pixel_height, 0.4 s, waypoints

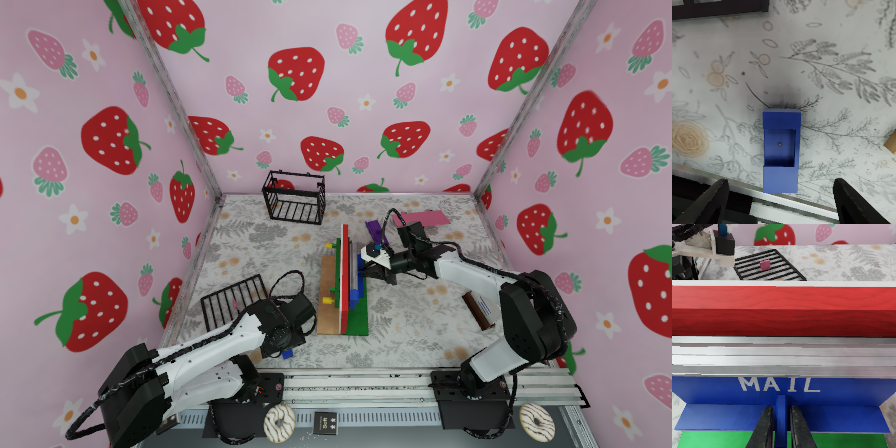R 85 726 397, -87 50 1, 1 0 100, 11. L -146 823 222, -5 99 11, 93 1 36, 70. Camera 878, 0 78 62, 100 0 0

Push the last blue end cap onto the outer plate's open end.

R364274142497502497520 L285344031500500500499
